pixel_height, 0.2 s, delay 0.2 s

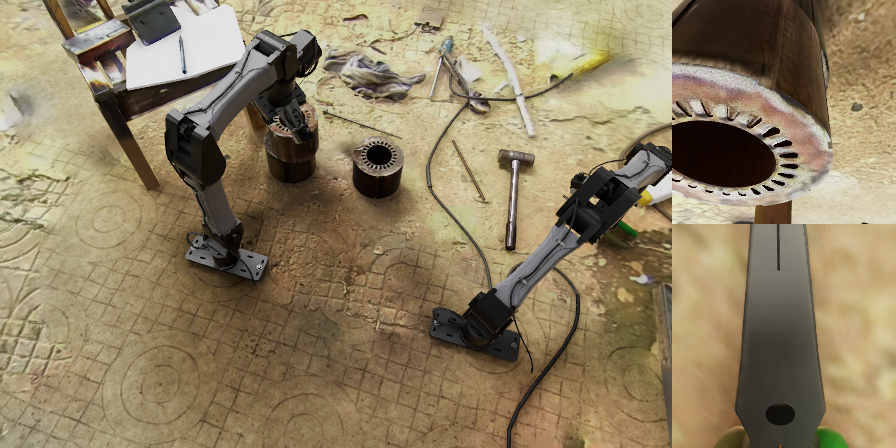R 681 1111 680, -2 100 -1, 67 2 74, 60. L -138 885 836, -15 94 30, -80 6 -59, 59. Camera 1135, 0 86 52, 100 0 0

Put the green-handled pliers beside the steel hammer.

R602224015500501499458 L278114250500500500501
